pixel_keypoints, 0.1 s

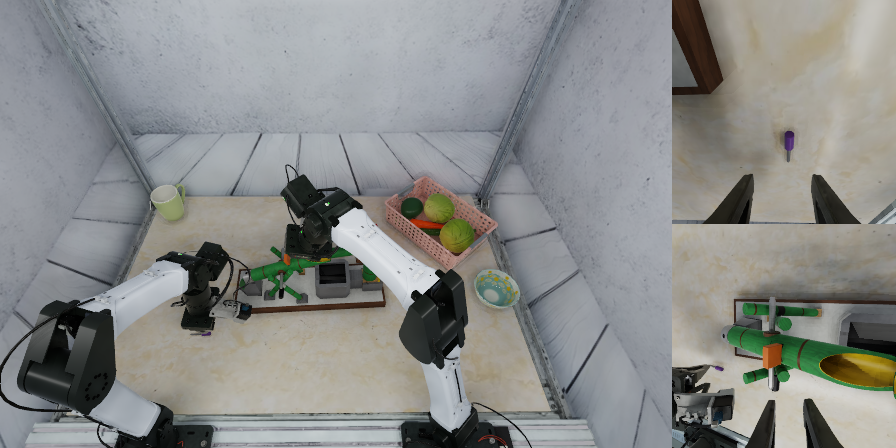R -86 70 821, -34 39 86, 94 15 31, 20. L -325 244 867, -16 63 76, 2 77 -64, 43. Camera 881, 0 -65 -76

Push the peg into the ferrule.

R478517500456542500472545500 L364616504368666505372634500
